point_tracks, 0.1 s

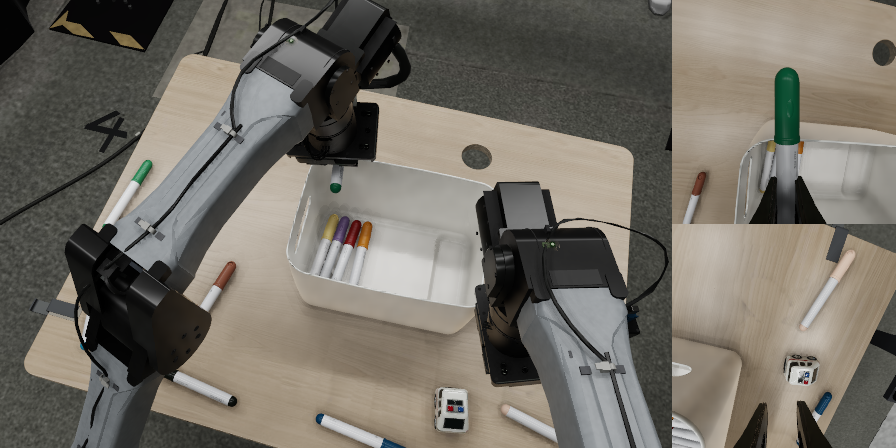R 192 143 653, 18 46 87, 6 88 -47, 22. L 4 -91 739, 11 17 98, 99 6 -12, 13. Camera 807, 0 -46 -89
0: (519.2, 318.9, 0.549)
1: (505.2, 334.6, 0.663)
2: (512.8, 371.8, 0.643)
10: (328.1, 119.1, 0.622)
11: (352.6, 152.2, 0.737)
12: (326.4, 151.0, 0.741)

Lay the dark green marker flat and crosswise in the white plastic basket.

0: (551.9, 361.1, 0.570)
1: (545.3, 376.6, 0.679)
2: (537.8, 411.3, 0.662)
10: (373.8, 148.6, 0.565)
11: (392.1, 173.2, 0.681)
12: (375.0, 172.1, 0.684)
